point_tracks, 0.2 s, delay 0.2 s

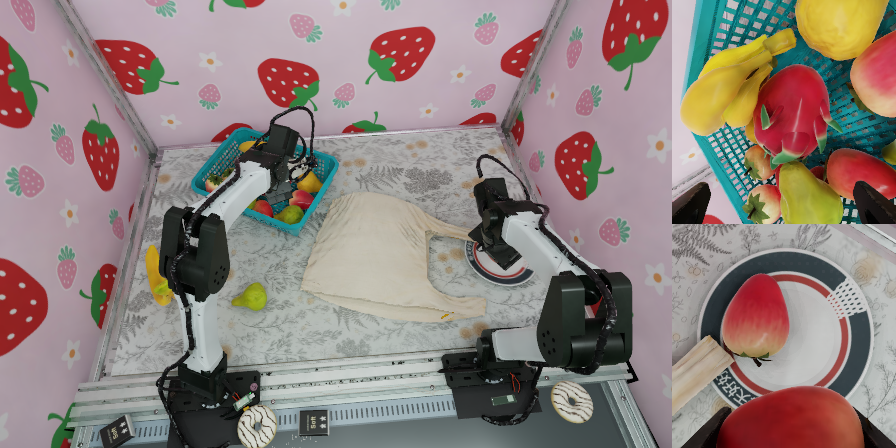R 388 61 916, 37 29 88, 57 68 -46, 70. L -171 -125 1001, -22 -7 97, 32 94 14, 92. Camera 900, -2 -54 -84
0: (496.3, 236.1, 0.811)
1: (482.2, 236.2, 0.937)
2: (510.7, 262.6, 0.896)
10: (274.2, 173.9, 0.884)
11: (278.3, 196.6, 1.009)
12: (263.9, 156.2, 0.993)

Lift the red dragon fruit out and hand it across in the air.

0: (492.3, 245.2, 0.838)
1: (479.7, 245.2, 0.963)
2: (505.8, 269.0, 0.925)
10: (273.2, 177.8, 0.922)
11: (278.6, 198.1, 1.048)
12: (264.0, 159.5, 1.030)
